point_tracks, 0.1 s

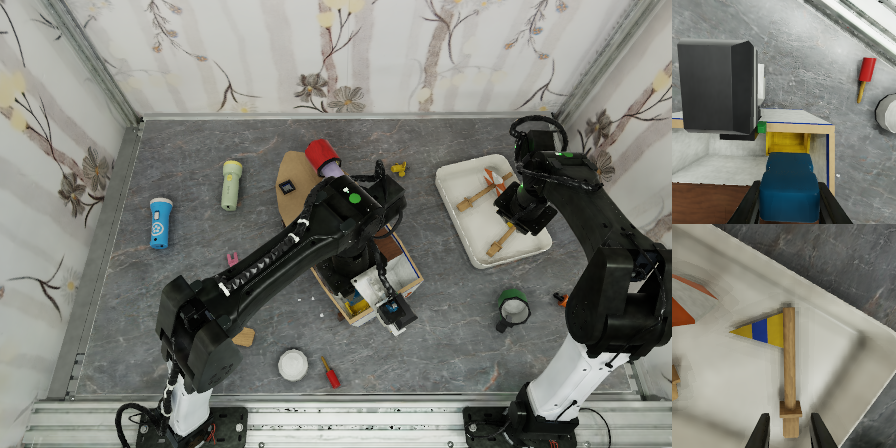R 385 -1 872, 18 34 92, 69 63 -36, 26. L 40 115 724, 13 62 77, -86 46 -23, 39. Camera 858, 0 -45 -89
0: (529.3, 201.9, 0.761)
1: (505.5, 216.8, 0.880)
2: (523.6, 230.3, 0.863)
10: (351.8, 249.9, 0.631)
11: (344.2, 296.5, 0.717)
12: (372.2, 280.1, 0.731)

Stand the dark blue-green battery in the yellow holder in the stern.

0: (529.4, 201.9, 0.760)
1: (505.4, 216.8, 0.880)
2: (523.8, 230.4, 0.863)
10: (354.3, 251.7, 0.628)
11: (356.2, 293.2, 0.718)
12: (365.8, 287.8, 0.722)
